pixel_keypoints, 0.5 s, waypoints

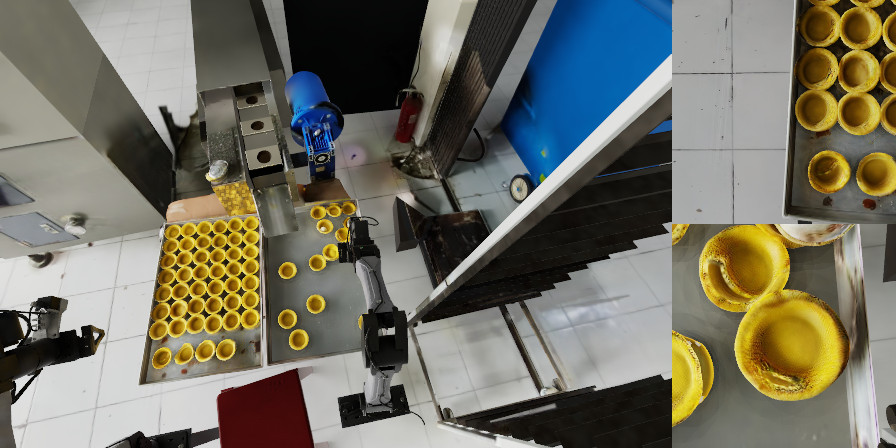R 66 92 1057, -5 2 100, 100 -8 5, 76. L -626 278 727, -10 8 99, 98 -18 11, 92. Camera 1062, 0 -50 -87

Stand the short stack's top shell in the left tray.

R522532551504532544532528545 L201697500270662500221677500
